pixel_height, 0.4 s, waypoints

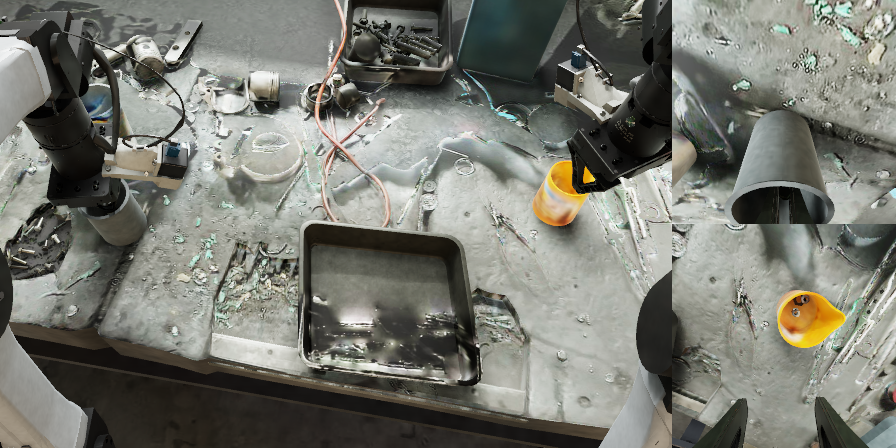R 322 553 365, 2 100 5, 90 -4 43, 49. L -269 623 364, 0 100 -2, 11 -2 -99, 9. Camera 707, 2 88 47, 100 -3 0

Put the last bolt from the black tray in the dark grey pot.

R599177154500500500501 L108202076498500501513
